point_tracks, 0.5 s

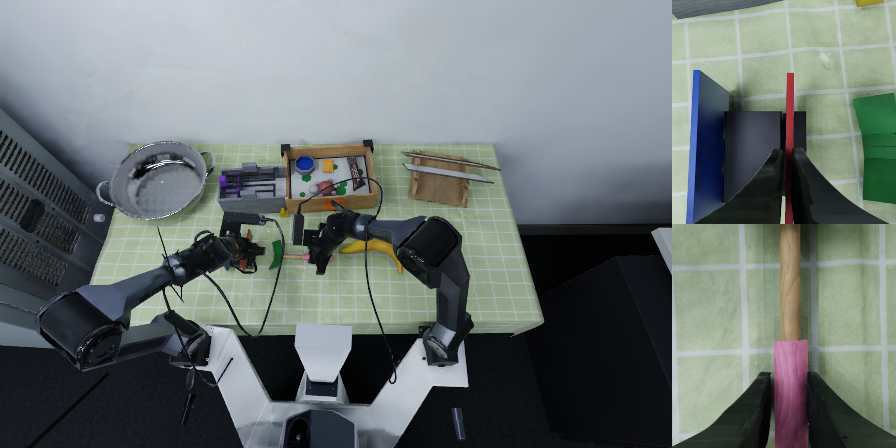R -65 92 991, -36 41 83, 2 -89 45, 17. L -241 58 926, 4 1 100, 99 10 -4, 4. Camera 938, 2 -46 -89
0: (327.3, 240.6, 0.891)
1: (312.4, 262.7, 0.982)
2: (313.1, 250.6, 0.999)
10: (228.7, 248.8, 0.806)
11: (248.7, 246.4, 0.925)
12: (239.9, 245.5, 0.926)

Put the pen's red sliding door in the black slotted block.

0: (327.4, 240.6, 0.890)
1: (312.6, 259.9, 0.986)
2: (313.0, 253.3, 0.995)
10: (228.8, 248.2, 0.807)
11: (247.8, 245.7, 0.927)
12: (240.3, 245.0, 0.927)
